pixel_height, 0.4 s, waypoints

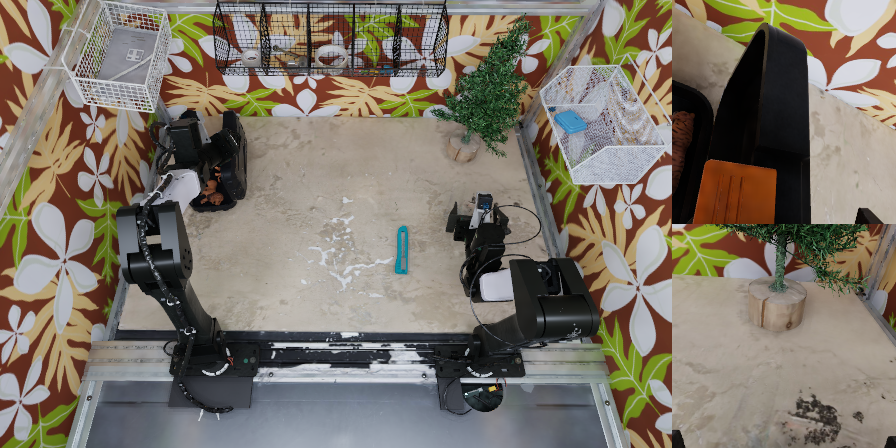R 351 868 525, 18 22 96, 98 -10 -16, 91. L -284 816 696, 23 51 83, 83 -54 11, 61. Camera 980, 0 88 48, 100 0 0

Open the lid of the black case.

R475208112 L237141165496504534498
